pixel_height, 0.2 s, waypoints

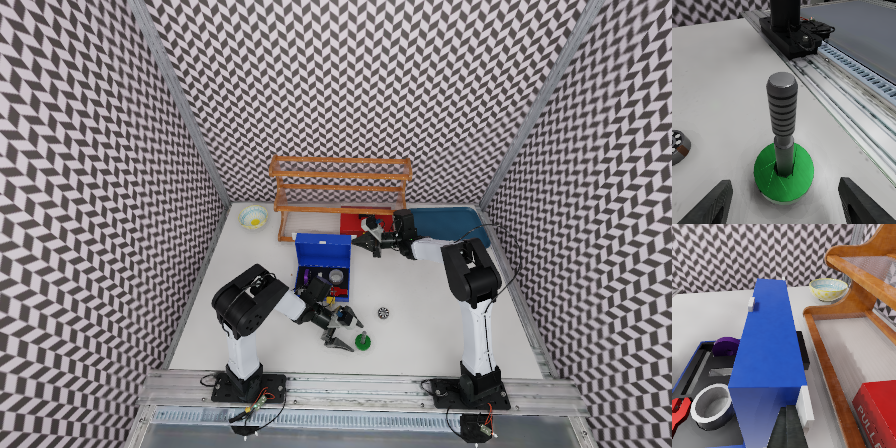R 57 787 575, -96 25 12, 13 1 99, 0. L 46 871 278, 85 37 -39, -42 1 -91, 75. Camera 908, -1 77 64, 100 1 0

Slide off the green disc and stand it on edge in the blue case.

R355242121500500500500 L360338031499499493499
